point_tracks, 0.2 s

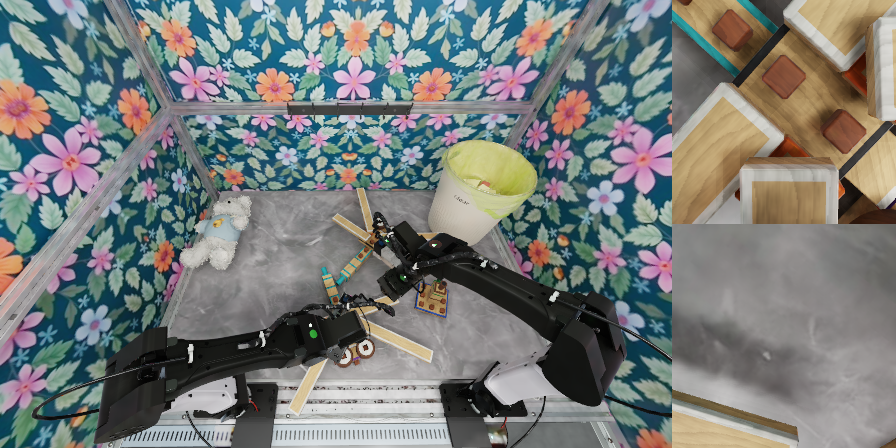R 167 169 719, -15 46 88, 79 -48 39, 78. L -10 297 675, 16 30 94, 87 40 -27, 51. Camera 799, 0 -62 -78
0: (411.7, 270.5, 0.614)
1: (382.0, 292.9, 0.701)
2: (406.0, 273.5, 0.738)
10: (323.3, 340.6, 0.562)
11: (344.0, 341.4, 0.666)
12: (321.2, 327.7, 0.685)

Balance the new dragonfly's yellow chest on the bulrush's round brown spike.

0: (411.7, 270.5, 0.614)
1: (381.9, 292.9, 0.701)
2: (405.9, 273.5, 0.738)
10: (315.5, 330.0, 0.538)
11: (338.6, 335.5, 0.638)
12: (315.6, 319.6, 0.661)
